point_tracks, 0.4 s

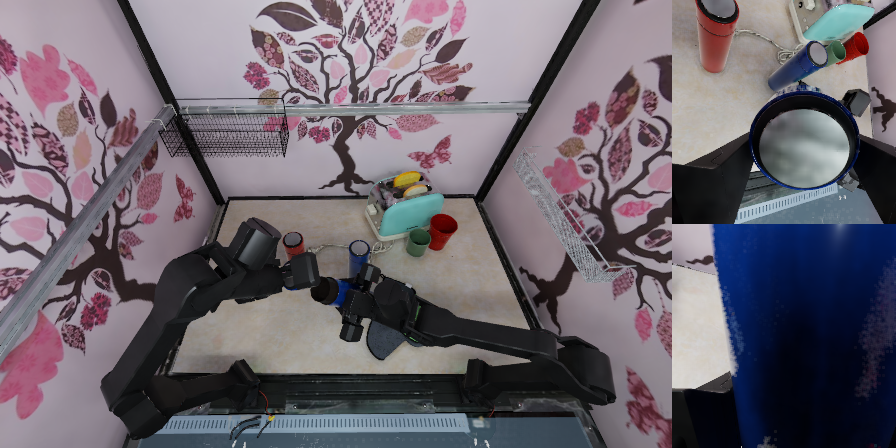R 7 180 708, -76 -15 63, 32 -93 17, 51. L -87 118 580, 44 16 89, 88 -29 -38, 59. Camera 881, -1 -63 -77
0: (378.1, 308.9, 0.633)
1: (334.2, 306.3, 0.702)
2: (342.9, 279.7, 0.714)
10: (256.3, 280.5, 0.473)
11: (310.9, 274.8, 0.565)
12: (280.8, 282.8, 0.595)

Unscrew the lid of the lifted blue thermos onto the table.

0: (378.6, 308.6, 0.635)
1: (334.6, 304.3, 0.702)
2: (342.5, 281.6, 0.715)
10: (254.4, 276.9, 0.472)
11: (306.0, 272.1, 0.567)
12: (281.2, 278.6, 0.591)
